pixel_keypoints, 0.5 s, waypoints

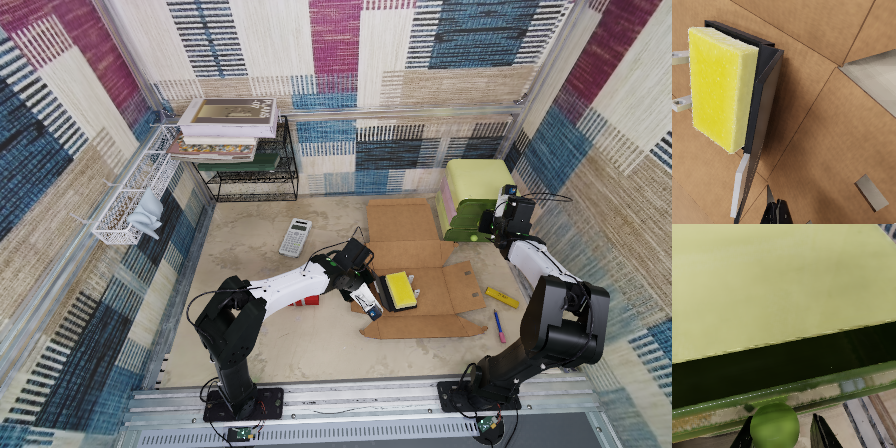R 492 -23 901, 24 -30 92, 96 19 -19, 33. L 92 189 861, 49 35 80, -75 64 18, 0. Camera 883, -3 -63 -78

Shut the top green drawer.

R663497520645478515660481518
